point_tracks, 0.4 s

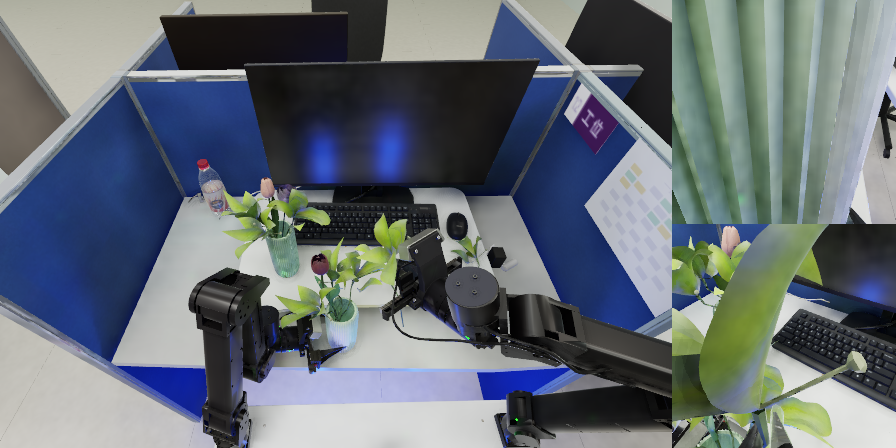R 101 72 589, -56 -38 74, 82 -40 41, 3. L 6 271 817, 98 -5 20, 17 74 -65, 72. Camera 854, -2 -64 -77
0: (446.8, 301.3, 0.500)
1: (387.8, 267.3, 0.584)
2: (397.6, 261.4, 0.594)
10: (289.9, 339.1, 0.793)
11: (342.0, 351.7, 0.788)
12: (335.5, 316.0, 0.847)

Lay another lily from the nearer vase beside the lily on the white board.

0: (460.8, 287.8, 0.528)
1: (405.6, 263.0, 0.623)
2: (413.8, 259.0, 0.632)
10: (289.8, 339.4, 0.794)
11: (341.7, 350.0, 0.792)
12: (335.2, 317.3, 0.847)
